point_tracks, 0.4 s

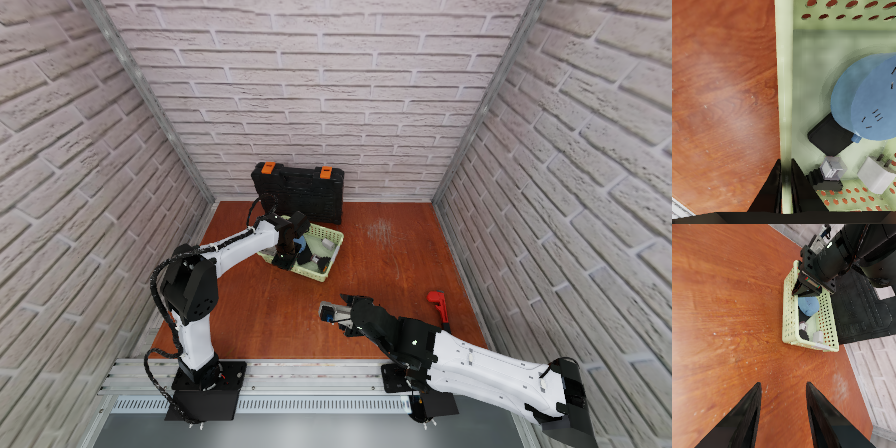R 15 232 626, -55 -11 83, 26 -96 4, 43. L -174 150 797, -8 56 82, 35 -76 55, 9. Camera 800, 1 -63 -78
0: (368.9, 323.5, 0.526)
1: (338.4, 313.7, 0.624)
2: (344.0, 292.7, 0.627)
10: (285.8, 249.1, 0.698)
11: (291.3, 260.8, 0.805)
12: (287.6, 267.6, 0.788)

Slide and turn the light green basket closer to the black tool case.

0: (368.8, 323.4, 0.526)
1: (338.4, 313.7, 0.624)
2: (344.0, 292.5, 0.627)
10: (283.8, 249.3, 0.700)
11: (286.1, 263.8, 0.800)
12: (284.6, 268.6, 0.787)
